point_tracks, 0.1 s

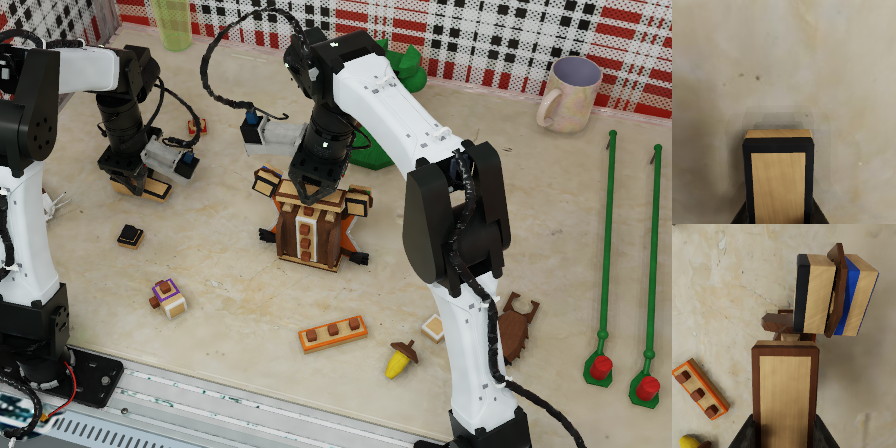R -35 -47 1064, -22 60 77, 27 -72 64, 31. L -325 -68 1263, 0 64 77, -30 73 -61, 31. Camera 952, 0 -64 -77
0: (329.8, 131.9, 0.972)
1: (305.8, 203.4, 1.048)
2: (316.3, 178.4, 1.080)
10: (125.7, 130.5, 1.171)
11: (133.9, 194.2, 1.248)
12: (147.9, 172.8, 1.279)

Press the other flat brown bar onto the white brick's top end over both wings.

0: (327.8, 134.3, 0.972)
1: (305.9, 195.2, 1.061)
2: (310.3, 185.1, 1.073)
10: (125.6, 130.6, 1.171)
11: (138.2, 187.7, 1.257)
12: (143.7, 179.3, 1.269)
